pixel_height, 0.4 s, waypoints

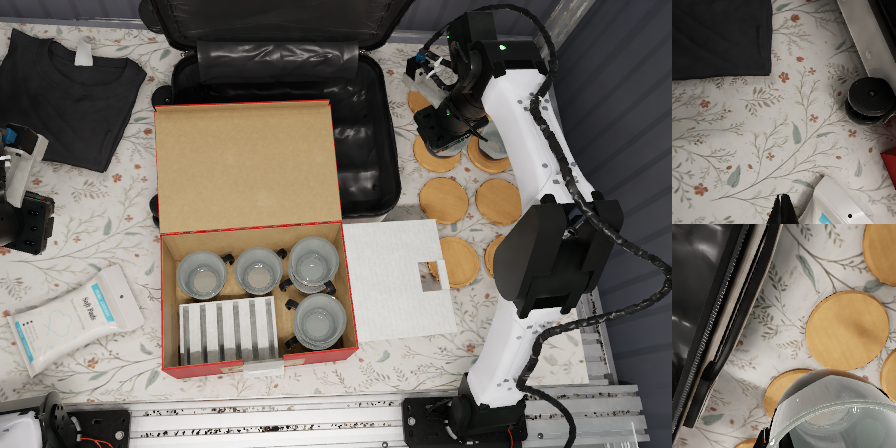R 250 749 445, -8 99 13, 86 0 52, 6. L -311 704 278, 13 83 55, 98 -1 -22, 0. Camera 886, 11 93 36, 99 -12 0

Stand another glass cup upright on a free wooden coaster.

R439129107503498502494 L043207182500500500500
